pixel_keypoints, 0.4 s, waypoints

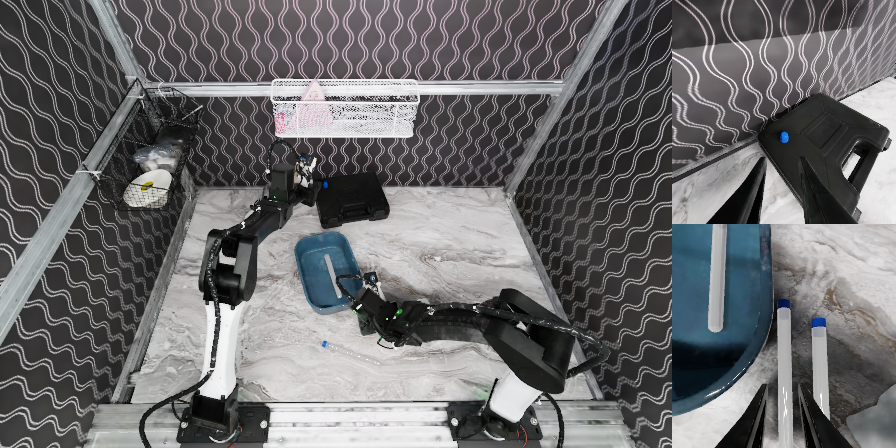R 97 241 916, -12 7 99, 98 -18 13, 31. L -70 -128 1055, 45 -38 81, 88 37 -31, 34. Camera 886, 0 -62 -78

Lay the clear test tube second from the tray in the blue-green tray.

R546644501532632503539629498 L457458500486445499470434502
